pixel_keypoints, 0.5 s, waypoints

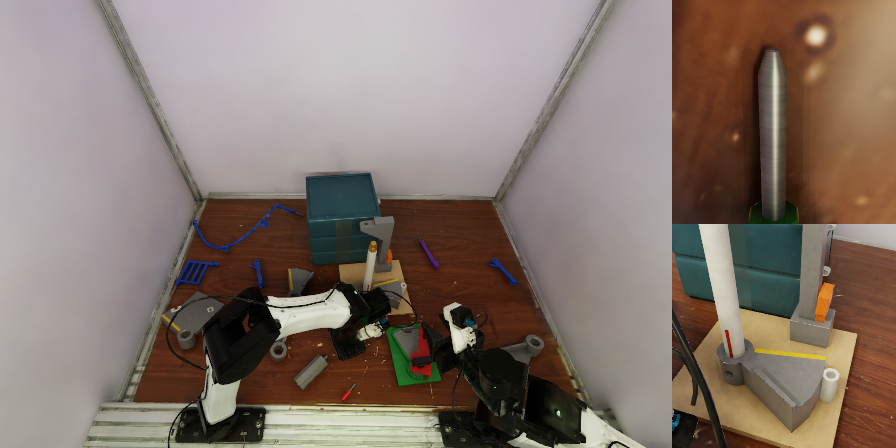R 223 222 707, -39 -47 79, 91 -30 27, 44. L 21 327 836, -4 65 76, 36 72 -60, 40. Camera 874, 0 -64 -77

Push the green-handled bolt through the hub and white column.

R638713500 L511657505511699507504671501
